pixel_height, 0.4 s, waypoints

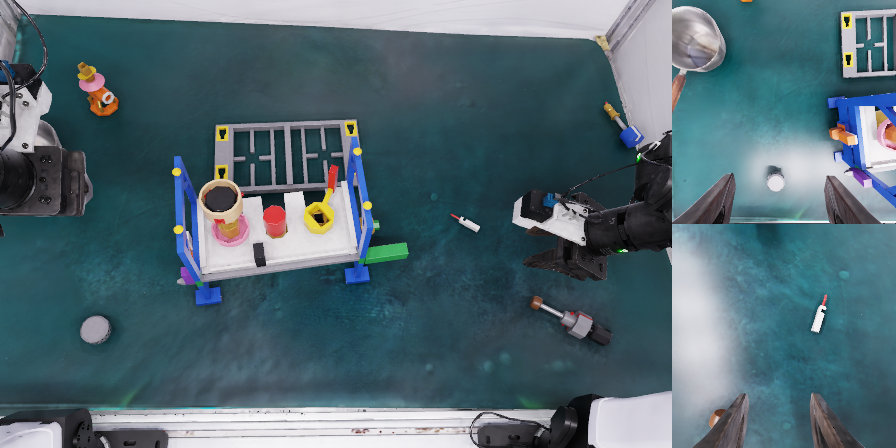R 317 645 289, -50 84 18, 26 -5 96, 47. L -294 502 283, 0 91 40, 100 -1 1, 61. Camera 724, 4 90 44, 100 -5 0

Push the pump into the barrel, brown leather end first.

R585292068489520480501 L054190223500500500499
